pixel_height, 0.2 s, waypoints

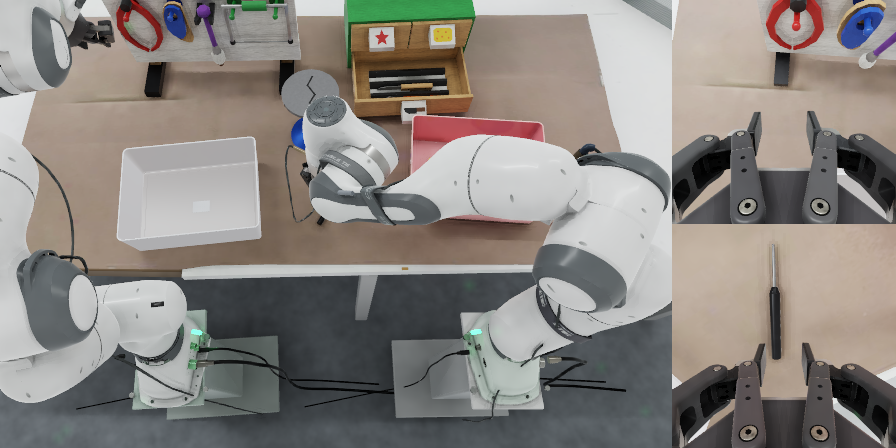R -23 1023 483, 0 100 0, 87 0 -50, 36. L -497 767 717, -4 87 49, 100 0 8, 44. Camera 1110, -1 92 38, 100 1 0

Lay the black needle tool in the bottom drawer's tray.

R329199058500500500499 L095042343500500500499
